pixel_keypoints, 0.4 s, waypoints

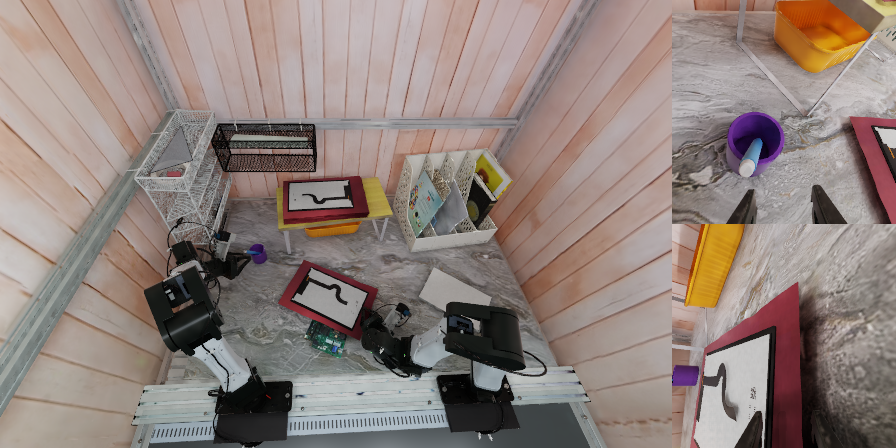R 102 289 889, -28 -38 88, 55 69 47, 30. L -309 114 922, 57 -20 80, 82 20 -53, 34. Camera 896, 2 -62 -78

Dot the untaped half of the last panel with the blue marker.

R547673499527626500535638500 L372565504410550507398543508
